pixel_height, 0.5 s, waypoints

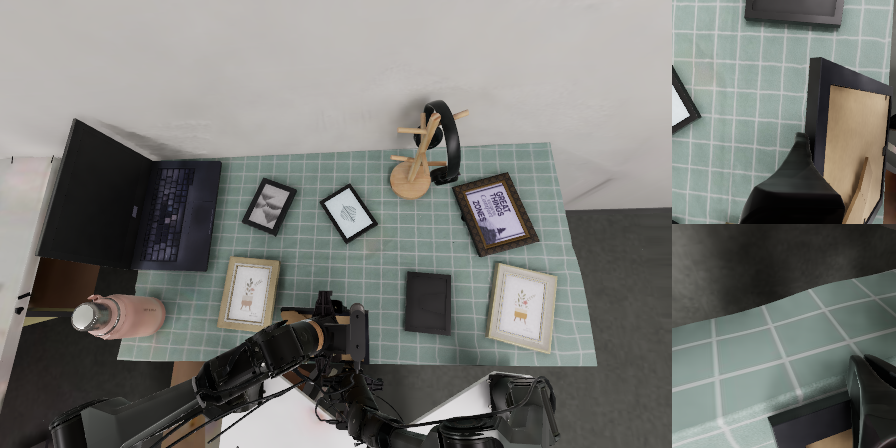R -55 884 -125, -23 91 34, -95 -28 10, 0. L -54 680 -18, 32 94 12, -3 14 -99, 58. Camera 893, -9 96 27, 100 9 0

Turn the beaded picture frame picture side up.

R348365012504505499500 L340361231519497496492
